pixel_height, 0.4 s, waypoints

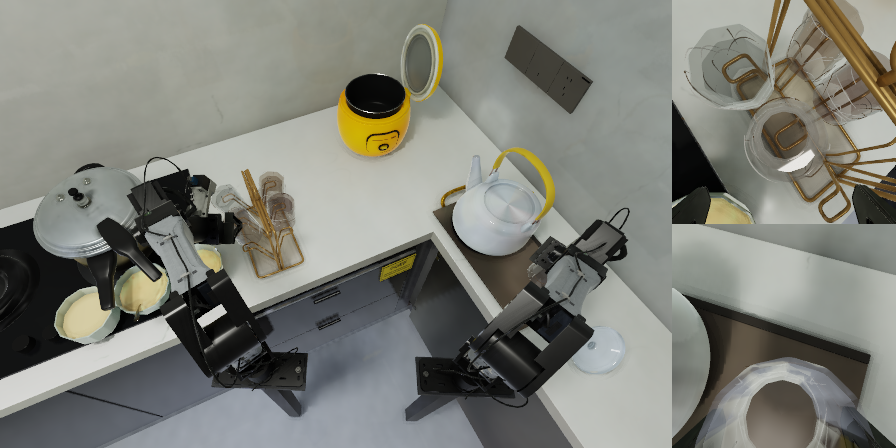R 513 792 394, 39 80 45, 70 6 -71, 74. L -278 737 473, 28 76 59, 96 -22 -17, 92. Camera 900, -1 84 54, 100 1 0

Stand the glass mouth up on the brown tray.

R570261121499499491472 L225227153497507500500
